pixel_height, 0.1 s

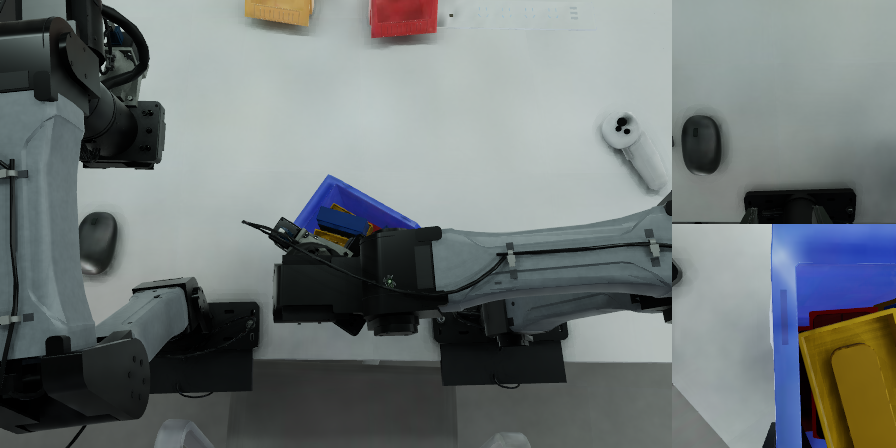R 10 667 126, -17 95 26, 56 -13 82, 7. L -236 574 262, -2 99 15, 100 2 -2, 29. Camera 1105, 0 96 29, 100 0 0

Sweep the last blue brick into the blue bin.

R362233434497539500493 L143150532502502498501
